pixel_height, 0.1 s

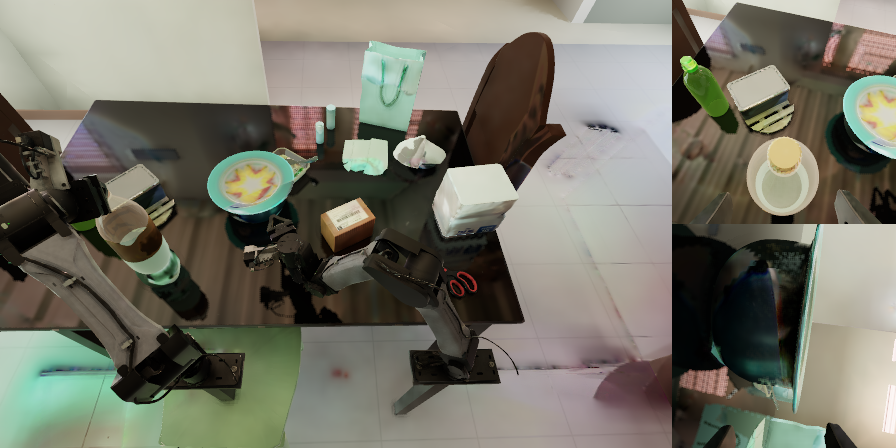R -146 787 537, -46 21 86, -15 -98 16, 53. L -448 497 405, -24 59 77, 95 -1 30, 63. Camera 897, 2 82 57, 100 -2 0

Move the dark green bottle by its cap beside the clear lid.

R274220127505500508499 L083193400501500500499
